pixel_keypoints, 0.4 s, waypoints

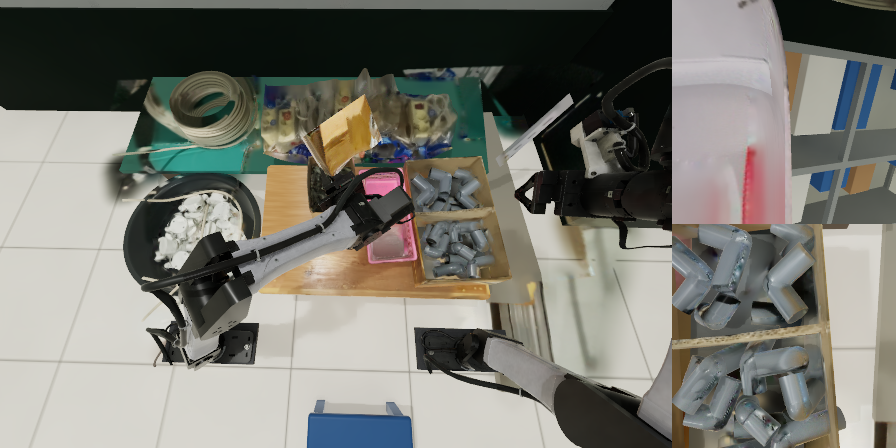R 365 -51 452, 1 -13 99, 100 3 -1, 92. L -25 -118 597, -48 -74 47, -84 55 0, 3. Camera 724, -1 -35 -94

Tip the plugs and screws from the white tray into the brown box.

R786458500 L515479506484425497490419497
